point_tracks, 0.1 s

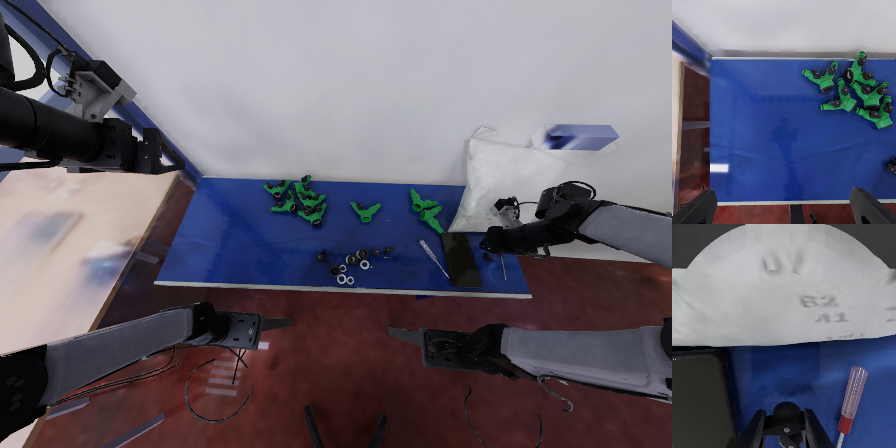R 451 64 556, 3 28 96, 100 7 -5, 28. L -332 -111 339, 4 -2 100, 100 3 -4, 92. Camera 562, -2 -44 -90
0: (526.8, 236.9, 0.441)
1: (480.1, 244.9, 0.557)
2: (497.0, 246.2, 0.555)
10: (47.3, 130.9, 0.219)
11: (182.1, 162.9, 0.337)
12: (122.8, 161.9, 0.342)

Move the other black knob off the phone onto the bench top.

0: (525.2, 237.6, 0.449)
1: (484.2, 245.3, 0.565)
2: (491.2, 245.8, 0.564)
10: (47.2, 130.9, 0.219)
11: (182.1, 163.0, 0.337)
12: (122.8, 161.9, 0.342)
